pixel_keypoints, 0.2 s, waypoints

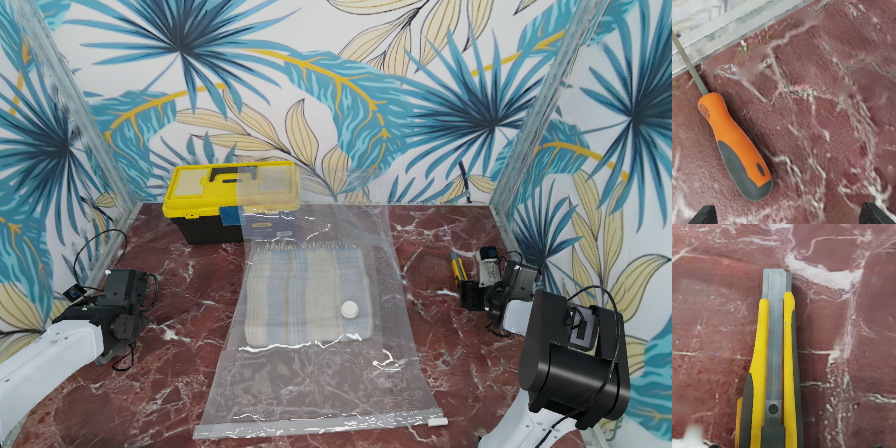R 344 157 900, -4 -10 99, 100 -2 3, 66. L -470 228 750, -59 28 76, 52 -59 61, 66. Camera 798, 1 -68 -73

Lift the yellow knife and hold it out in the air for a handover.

R653620526616597522646596523 L296655588277652537259704537
